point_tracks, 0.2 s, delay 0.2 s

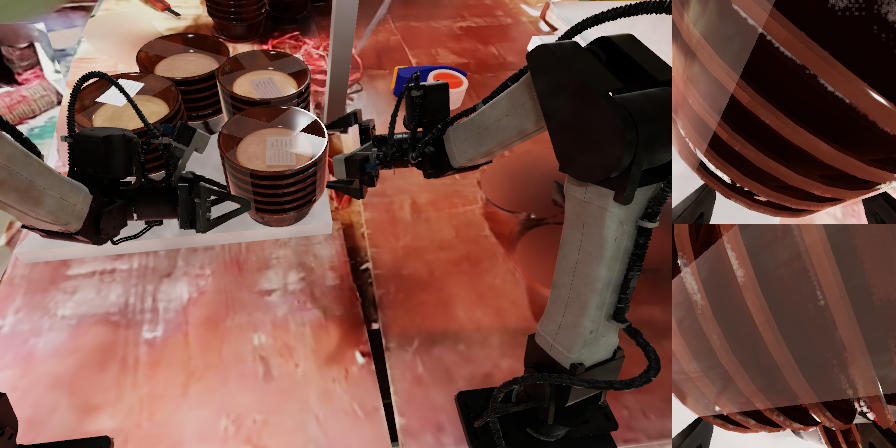R -21 -113 662, -97 4 23, -12 -93 -35, 91. L -159 -40 621, 90 -5 43, 43 26 -87, 93. Camera 554, 7 -62 -78
0: (394.9, 150.9, 0.634)
1: (327.8, 188.6, 0.682)
2: (318.8, 123.4, 0.643)
10: (152.1, 200.6, 0.569)
11: (243.7, 206.6, 0.572)
12: (228.9, 192.0, 0.669)

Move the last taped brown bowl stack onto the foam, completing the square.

0: (400.6, 148.4, 0.642)
1: (334.1, 186.3, 0.690)
2: (325.4, 121.8, 0.653)
10: (138.4, 204.8, 0.552)
11: (233.2, 208.9, 0.558)
12: (218.2, 193.0, 0.653)
